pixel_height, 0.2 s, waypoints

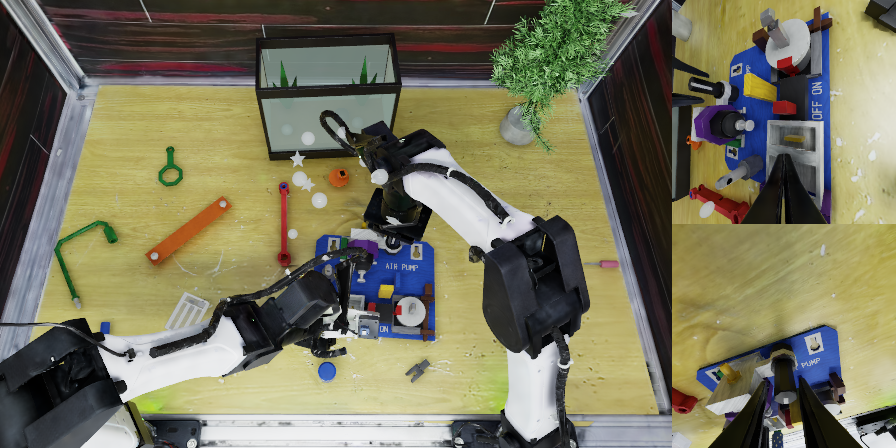R 114 790 339, 4 100 -5, 92 -5 -39, 33. L 14 811 211, 53 76 37, -5 47 -88, 0. Camera 857, 1 91 42, 100 -1 0

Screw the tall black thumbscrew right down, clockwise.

R393236063496391506501 L329318025493501508500
